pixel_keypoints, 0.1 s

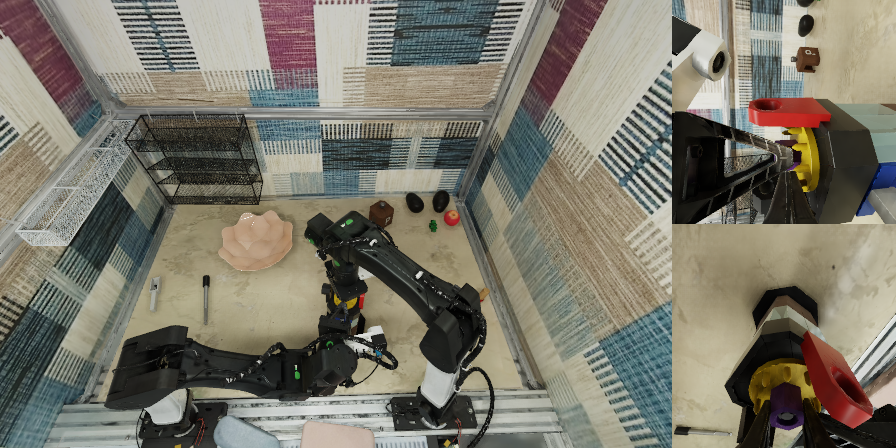R 22 171 768, 1 64 77, 39 71 -59, 22. L 15 201 752, 24 -63 74, 3 77 64, 0. Camera 893, -1 -64 -77

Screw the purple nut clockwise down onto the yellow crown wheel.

R510565502506595499510613503 L494695504506630505506622505
